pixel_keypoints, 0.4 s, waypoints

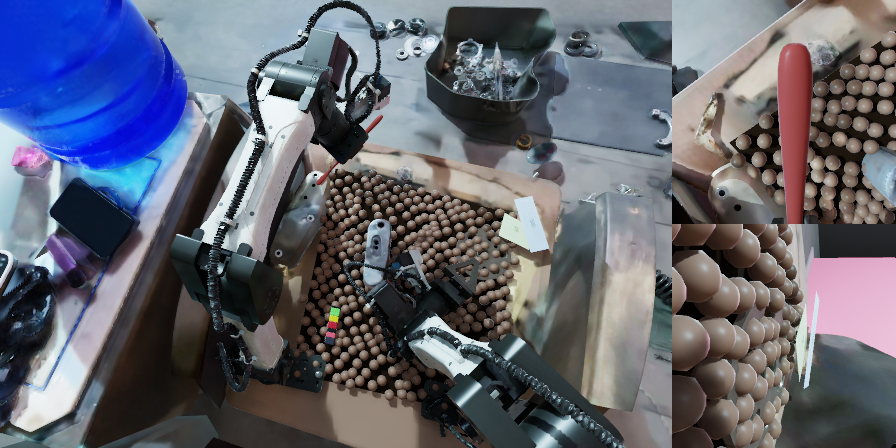R 259 101 707, 72 -56 41, 12 -48 -87, 93. L 29 -150 651, 37 8 92, 62 72 -31, 10. Camera 776, -10 -32 -94

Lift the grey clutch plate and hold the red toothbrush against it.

R597621507620581511645548506 L490349501518388503512378499
